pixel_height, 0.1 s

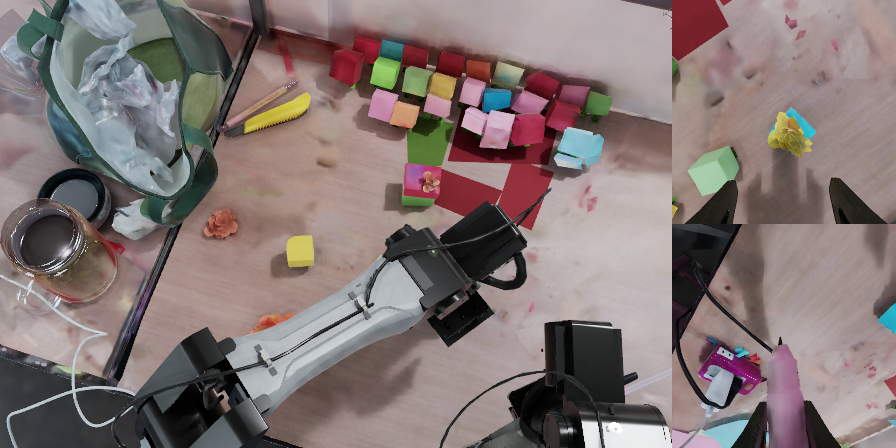R 238 796 58, 10 99 12, -40 -7 91, 26. L 142 834 219, 23 96 16, 56 0 -83, 67. Camera 953, 0 93 36, 100 0 0

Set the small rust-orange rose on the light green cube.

R542424157500500500474 L419275153503490496500
